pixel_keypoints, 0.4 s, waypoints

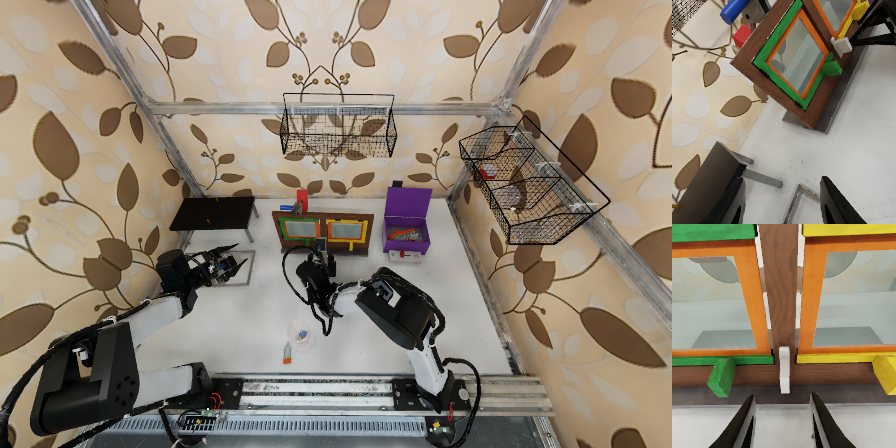R -48 95 844, 2 -60 80, 100 3 -1, 38. L -305 92 765, 62 -41 67, 44 89 13, 51. Camera 801, 0 -63 -78

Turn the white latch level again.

R485567549480531545496532543 L367574502411560503399528501
